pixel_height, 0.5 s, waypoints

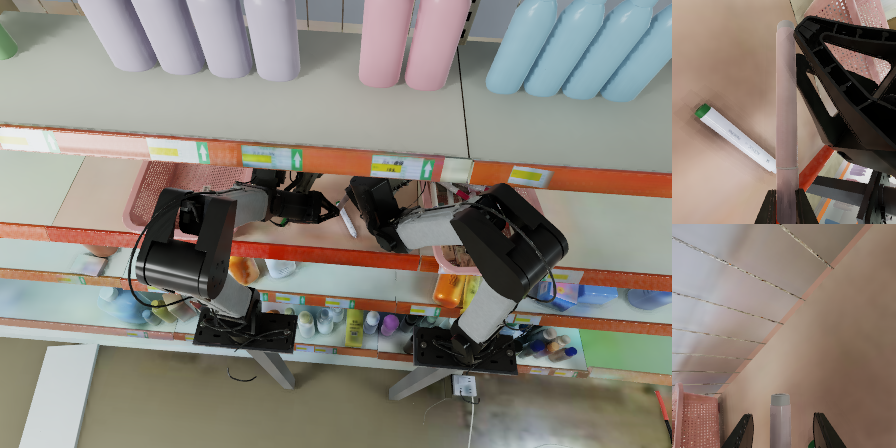R 72 758 525, -14 50 85, 57 75 -35, 39. L 4 764 449, 80 56 19, 59 -72 -38, 13. Camera 844, 1 88 48, 100 -1 0

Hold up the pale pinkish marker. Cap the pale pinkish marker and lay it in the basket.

R364194107499494495501 L306200100512484506487
